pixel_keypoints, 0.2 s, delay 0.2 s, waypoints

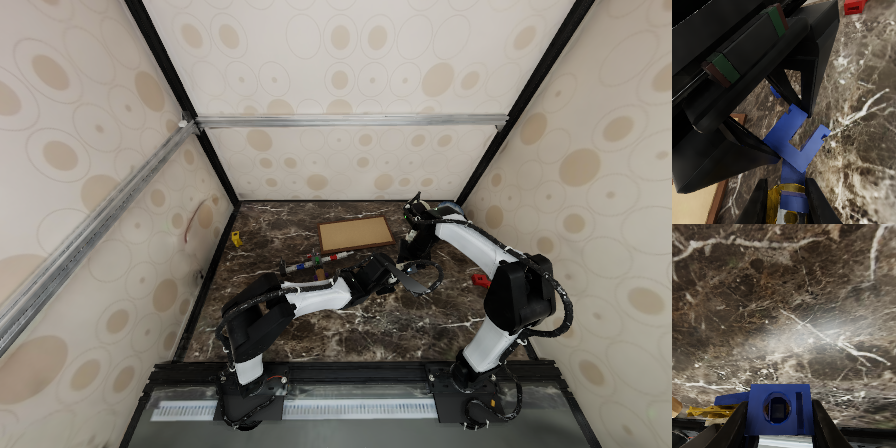R 235 145 756, -21 67 71, 94 33 -4, 40. L 188 159 736, 62 -5 78, 33 92 -20, 28. Camera 799, 0 -63 -77

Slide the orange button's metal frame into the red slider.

R588536495564559503569562509 L530588454551583462547565460
